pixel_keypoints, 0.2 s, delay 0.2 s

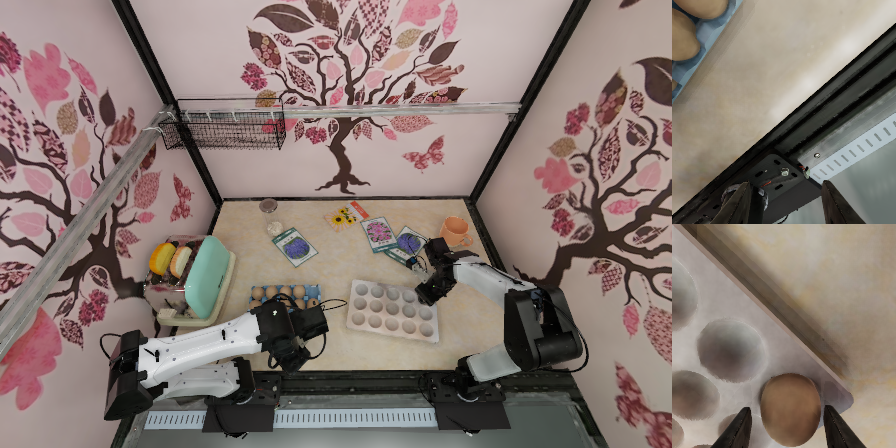R 297 237 887, -5 58 82, 81 -45 37, 49. L -117 351 708, 0 65 76, 72 53 -45, 50. Camera 888, -1 -64 -77

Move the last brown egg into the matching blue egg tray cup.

R602583504583615503597597503 L449679500463714503448687498
